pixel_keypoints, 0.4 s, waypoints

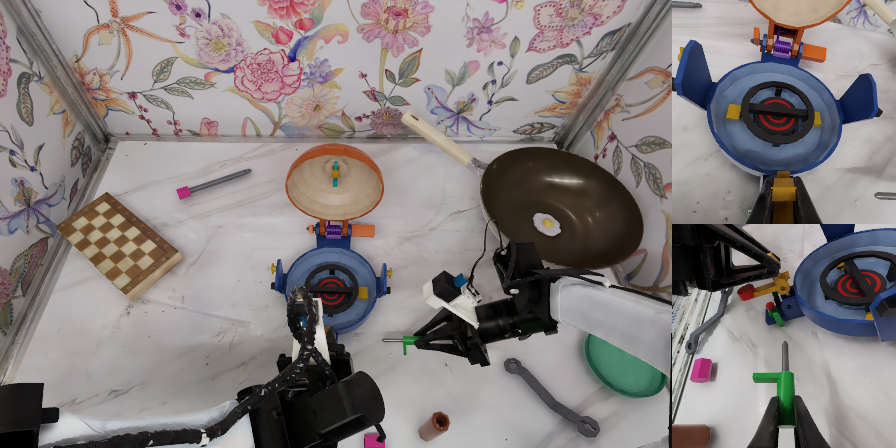R 141 185 639, -87 34 36, 10 -59 80, 12. L -16 175 626, 13 -41 90, 98 -9 -18, 15. Camera 696, 1 -58 -81

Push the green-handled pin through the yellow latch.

R636655546564684537562669520 L475756500495665503483666499
